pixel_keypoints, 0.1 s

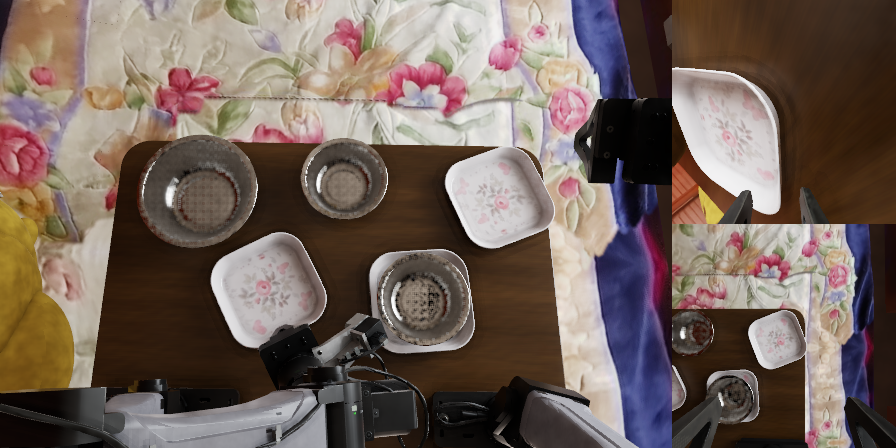R 278 -78 474, -2 -19 98, 100 3 3, 92. L -63 160 685, -24 -21 95, 37 88 29, 35. Camera 747, 1 -27 -96

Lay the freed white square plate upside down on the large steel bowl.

R880385500 L473729538464687531449644533
